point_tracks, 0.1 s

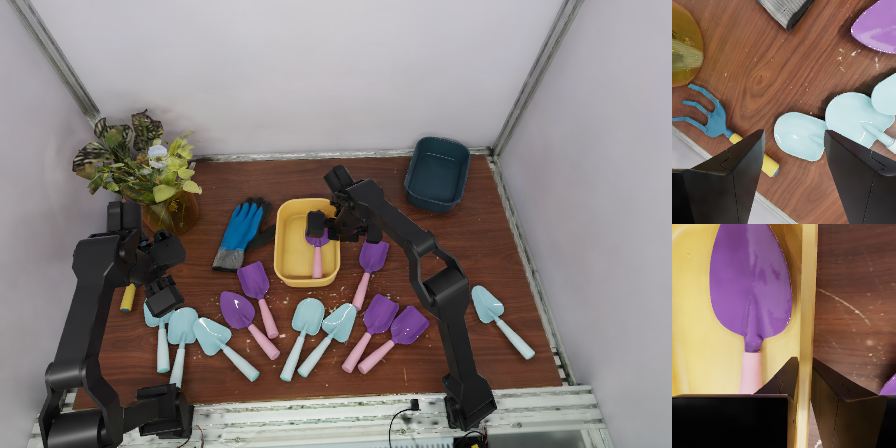R 3 39 1039, -25 41 88, 97 11 23, 4. L -378 112 862, -6 26 96, 56 81 -19, 37. Camera 967, 1 -53 -84
0: (350.2, 219.7, 0.934)
1: (332.8, 238.5, 1.036)
2: (341.6, 239.4, 1.042)
10: (136.8, 267.1, 0.747)
11: (166.8, 287.0, 0.857)
12: (154.2, 265.0, 0.868)

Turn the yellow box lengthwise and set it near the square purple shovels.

0: (349.1, 223.1, 0.944)
1: (333.1, 241.6, 1.048)
2: (340.5, 242.2, 1.052)
10: (136.7, 267.1, 0.747)
11: (166.7, 287.0, 0.857)
12: (154.1, 264.8, 0.868)
